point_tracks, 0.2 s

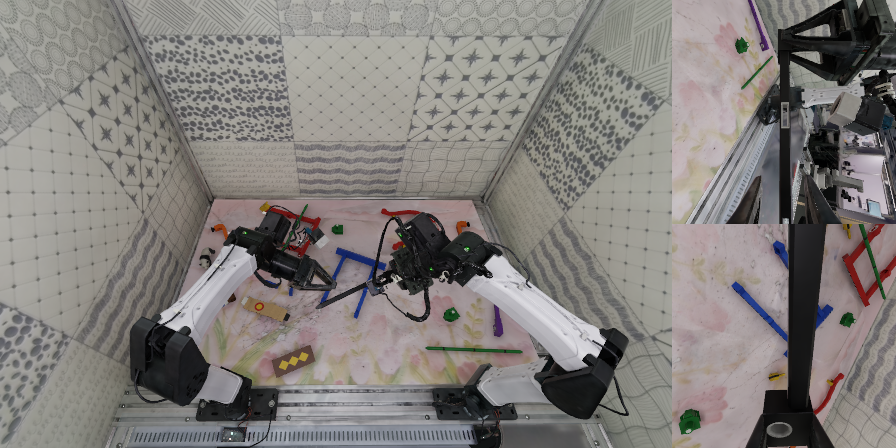R 149 125 725, -29 29 91, -40 -90 16, 27. L -17 144 680, 90 42 15, 29 -30 -91, 31. Camera 881, 0 -64 -77
0: (421.9, 266.1, 0.616)
1: (399.3, 282.1, 0.722)
2: (391.2, 264.8, 0.729)
10: (281.8, 264.7, 0.662)
11: (331.6, 283.7, 0.657)
12: (326.0, 286.0, 0.703)

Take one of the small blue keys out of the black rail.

0: (421.9, 266.0, 0.616)
1: (396.9, 277.1, 0.724)
2: (393.5, 269.7, 0.727)
10: (288.0, 267.0, 0.665)
11: (337.8, 285.9, 0.660)
12: (331.5, 288.0, 0.706)
